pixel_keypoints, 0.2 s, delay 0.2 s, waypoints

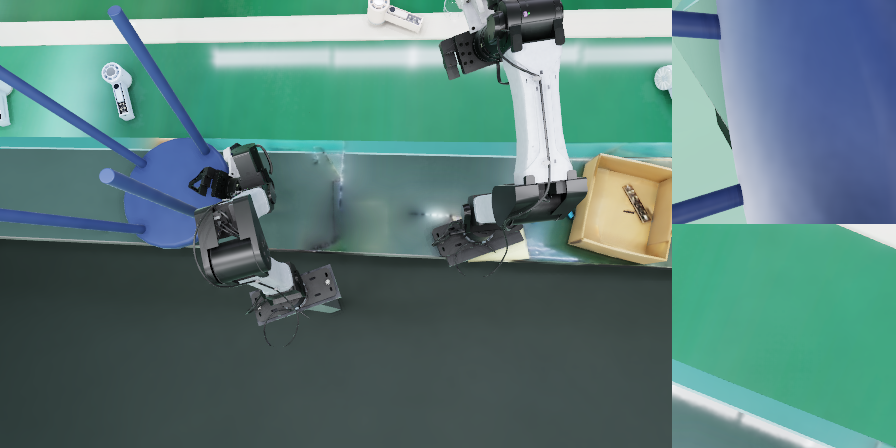R 253 -319 807, -3 -20 98, 94 -34 -4, 95. L -317 -82 1069, -84 -1 55, 52 27 81, 94. Camera 1037, -12 -22 -97

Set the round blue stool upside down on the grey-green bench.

R659226500 L427454492406468489374447494
